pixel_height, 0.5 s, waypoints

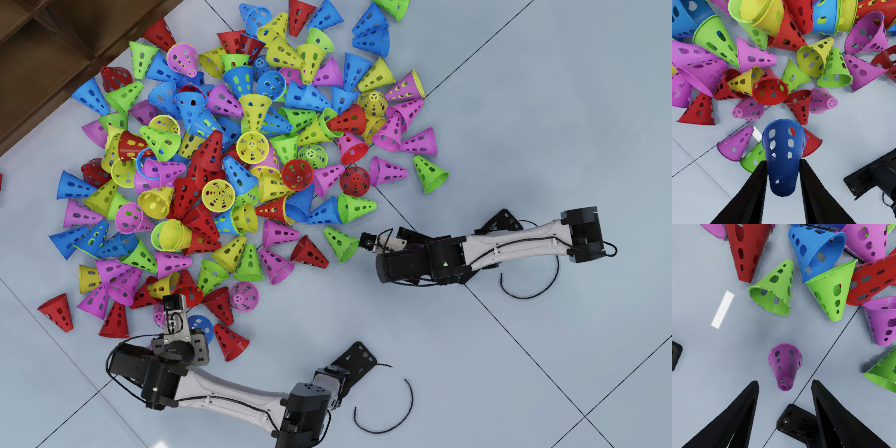R 126 1384 11, -28 95 9, 30 0 95, 57. L -304 1317 -157, -3 96 27, 99 -1 13, 34. Camera 1499, 0 100 5, 100 0 0

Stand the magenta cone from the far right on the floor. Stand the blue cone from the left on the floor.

R387237159447527492501 L231321175501492504489
